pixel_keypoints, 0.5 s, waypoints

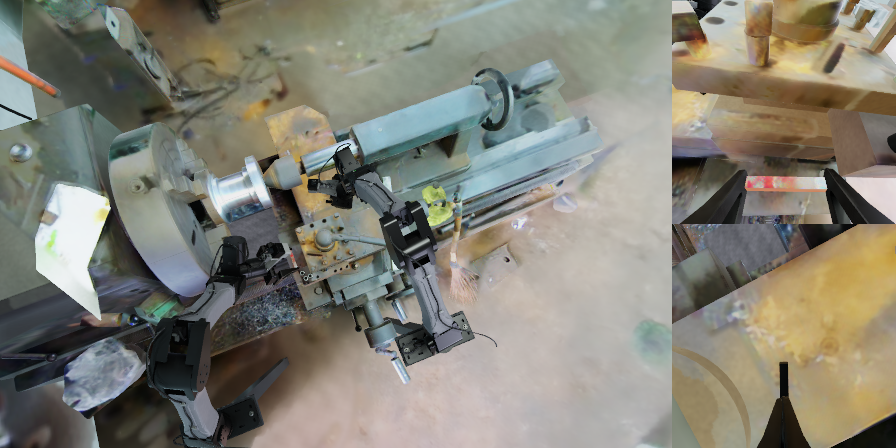R -9 -86 1131, -39 18 90, 10 -97 24, 0. L -133 107 1025, 83 -15 53, 38 85 -36, 63. Camera 2098, -1 -24 -97

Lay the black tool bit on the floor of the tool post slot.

R511446499497465500498456499 L418564494460566497452536490
